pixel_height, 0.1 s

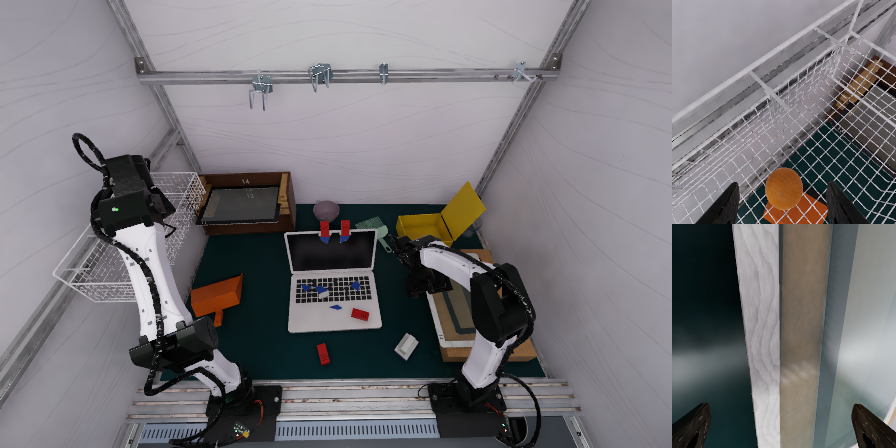R 311 817 424, 46 89 0, 89 -46 1, 92. L -474 479 464, -60 62 51, 67 2 75, 59. Camera 890, 0 75 66, 100 0 0

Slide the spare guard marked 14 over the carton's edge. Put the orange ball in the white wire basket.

R432293072500501500499 L142209421505500502502
